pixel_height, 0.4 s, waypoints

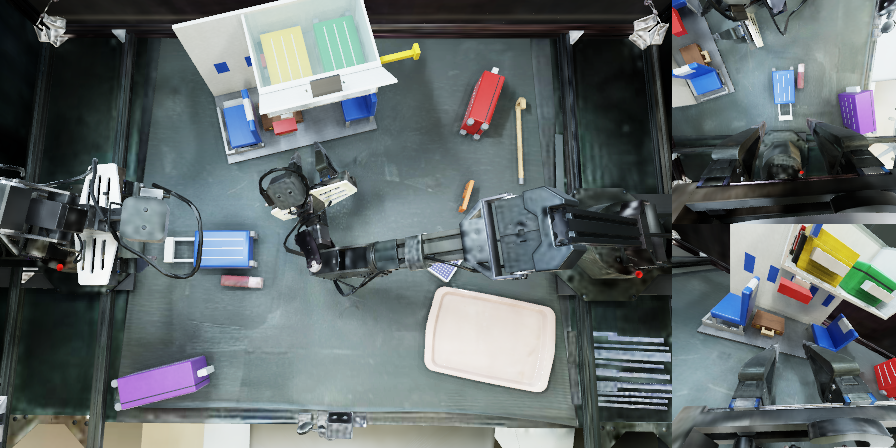R -61 799 267, -16 24 96, 88 -41 25, 35. L -277 662 99, 30 95 0, 0 0 -100, 62. Camera 867, -1 99 17, 100 1 0

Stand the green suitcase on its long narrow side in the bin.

R330144120523490446493 L150234205500500500500
